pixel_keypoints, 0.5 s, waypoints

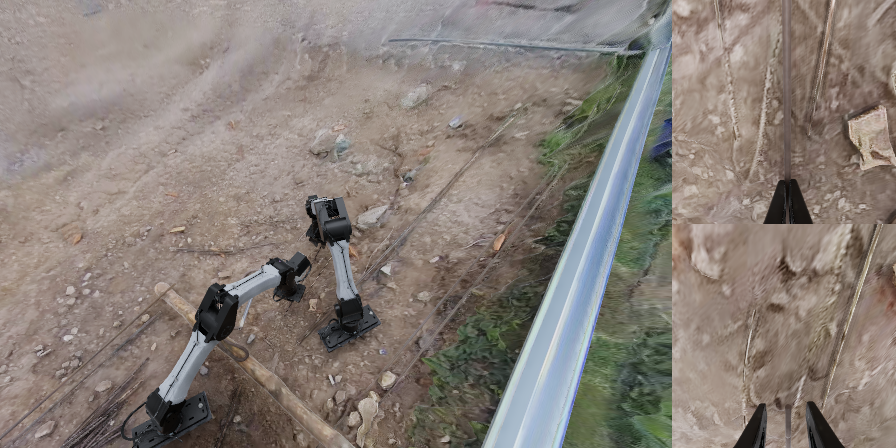R -67 93 1447, 0 66 75, 94 26 -23, 30. L -163 282 1275, 4 54 84, 93 28 -22, 5. Camera 1188, 0 -66 -75

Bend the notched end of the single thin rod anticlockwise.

R484508501479533500490537500 L453590498459609500457607498
